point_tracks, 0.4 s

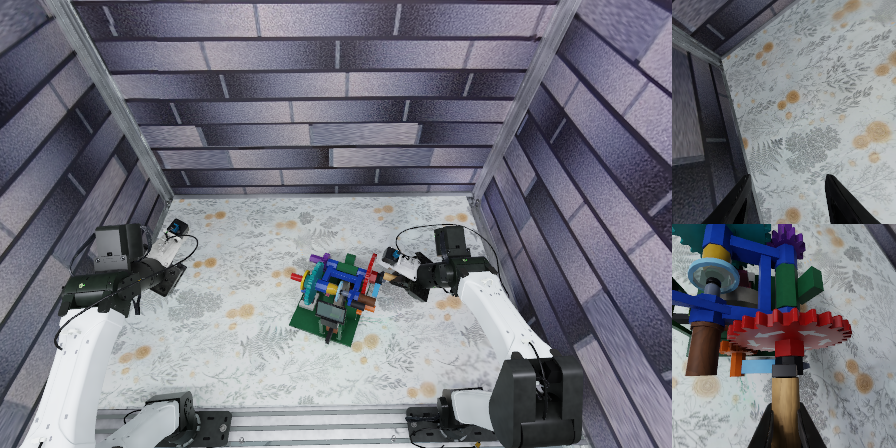R 153 140 830, -59 20 79, 35 -81 47, 17. L -379 92 737, -8 -5 100, 85 51 10, 56. Camera 903, 0 -63 -78
0: (434.9, 275.5, 0.735)
1: (394.2, 285.6, 0.821)
2: (398.0, 272.6, 0.838)
10: (142.1, 275.2, 0.618)
11: (184.1, 272.6, 0.741)
12: (154.0, 256.0, 0.734)

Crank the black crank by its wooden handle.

0: (434.5, 274.4, 0.737)
1: (394.9, 284.0, 0.824)
2: (396.7, 277.1, 0.834)
10: (142.0, 275.1, 0.618)
11: (184.0, 272.6, 0.741)
12: (154.0, 256.0, 0.734)
